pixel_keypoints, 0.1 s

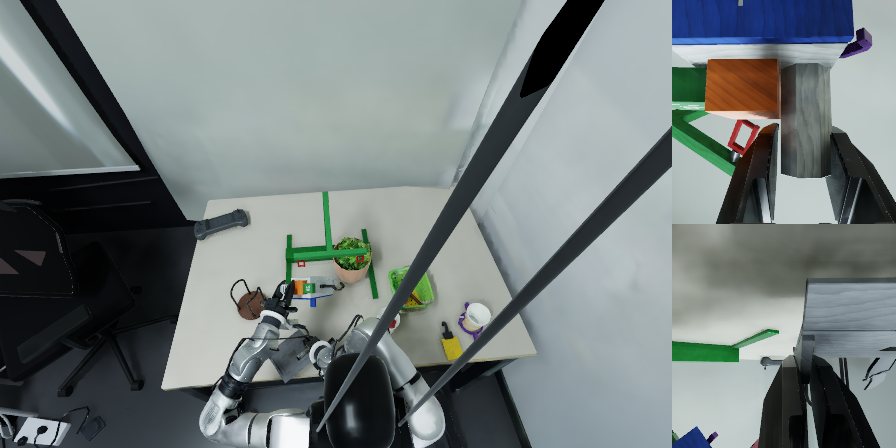R -91 352 941, -49 -5 87, -77 49 -41, 5. L -133 165 844, 26 -73 63, -87 10 48, 24. Camera 1023, -1 -62 -78

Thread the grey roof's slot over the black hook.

R493704475474675471470681474 L435650500449589493454589507
